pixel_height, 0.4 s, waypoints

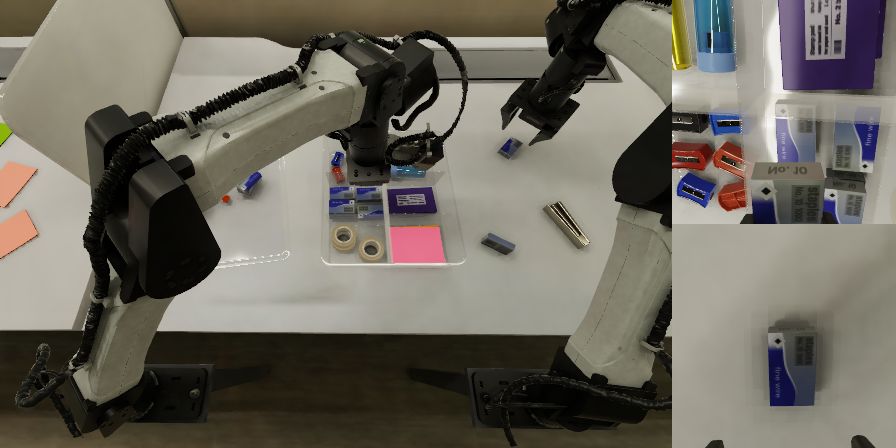R 379 480 429, 8 99 8, 72 0 -69, 58. L 56 453 307, 11 98 16, 1 16 -99, 28. Camera 548, -1 91 42, 100 1 0

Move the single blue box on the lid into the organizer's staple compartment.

R516141030500500500501 L369185054501500499486
